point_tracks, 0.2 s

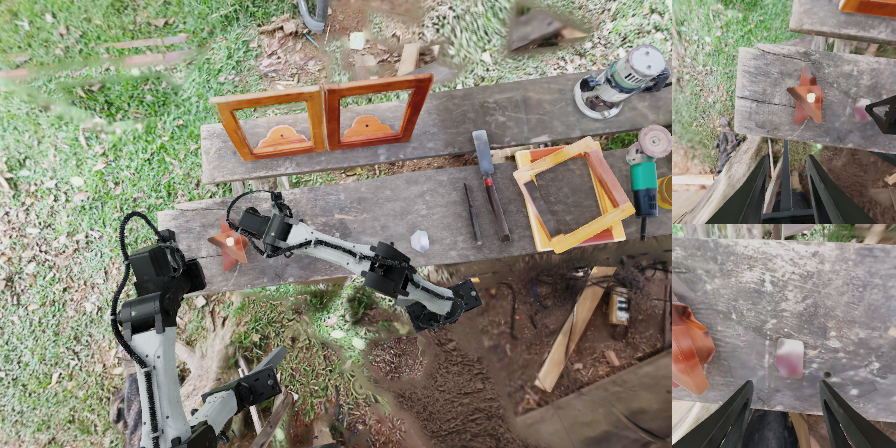R -142 32 1028, -7 2 100, 98 -19 7, 68. L -349 108 870, -11 -18 98, 96 -26 6, 39. Camera 1093, 0 -18 -98
0: (282.3, 235.8, 0.908)
1: (270.2, 238.3, 1.025)
2: (301.0, 232.3, 1.031)
10: (172.9, 286.8, 0.753)
11: (201.7, 266.0, 0.872)
12: (177.4, 272.5, 0.869)

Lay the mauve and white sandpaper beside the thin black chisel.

0: (282.8, 237.2, 0.917)
1: (272.2, 239.8, 1.035)
2: (303.1, 233.6, 1.038)
10: (173.4, 286.1, 0.755)
11: (202.1, 265.6, 0.874)
12: (177.6, 272.2, 0.871)
